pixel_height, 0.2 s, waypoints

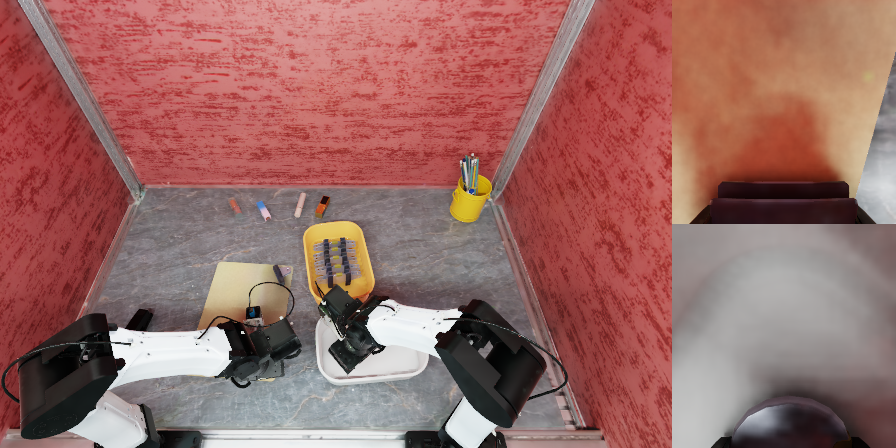R 40 872 326, -10 99 12, 75 0 66, 50. L -164 867 300, -4 95 30, 99 -1 14, 58. Camera 888, 0 77 63, 100 0 0

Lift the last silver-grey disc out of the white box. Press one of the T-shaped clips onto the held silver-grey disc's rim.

R351345060500500501493 L262356058499496490459
